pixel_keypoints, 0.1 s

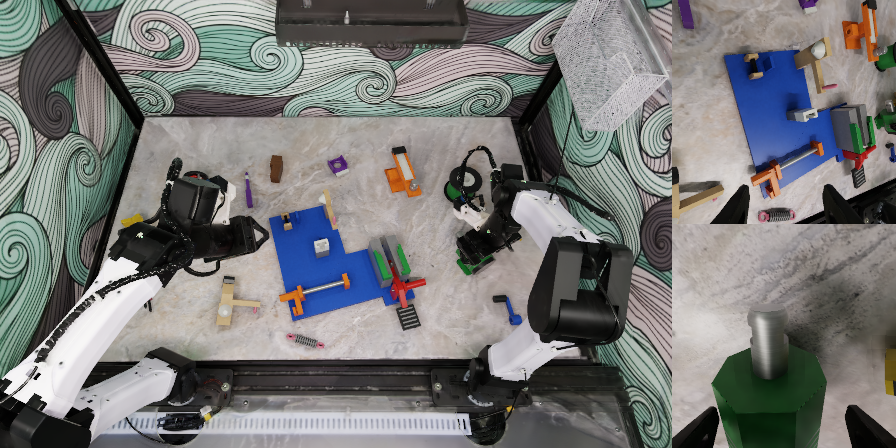R 332 63 914, -1 46 89, 87 -44 24, 84. L -161 27 767, 44 0 90, 87 -23 -43, 51. Camera 890, 1 -48 -88

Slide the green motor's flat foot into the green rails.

R659513507622564505659532506 L373525500433514498403527502
